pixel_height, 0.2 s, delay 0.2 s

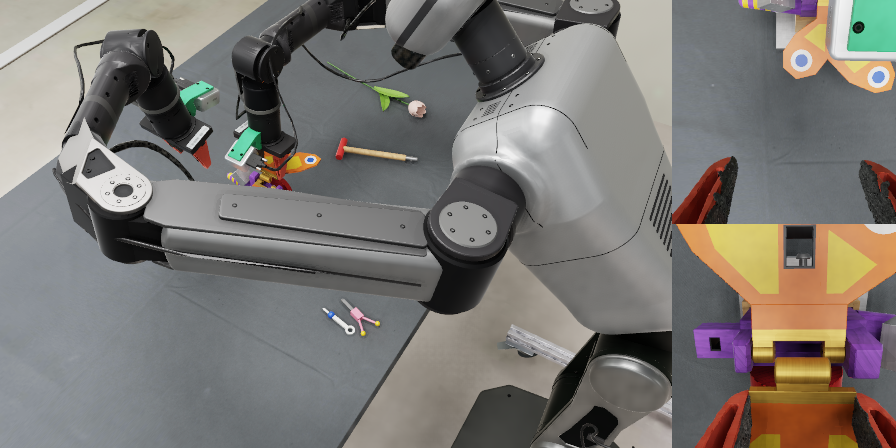R -121 822 889, 0 100 -4, -82 2 57, 43. L -237 707 792, 13 96 24, 82 3 -57, 53. Camera 983, 0 74 67, 100 0 0

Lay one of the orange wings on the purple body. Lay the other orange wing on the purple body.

R272171153500500500457 L191156276500500500501
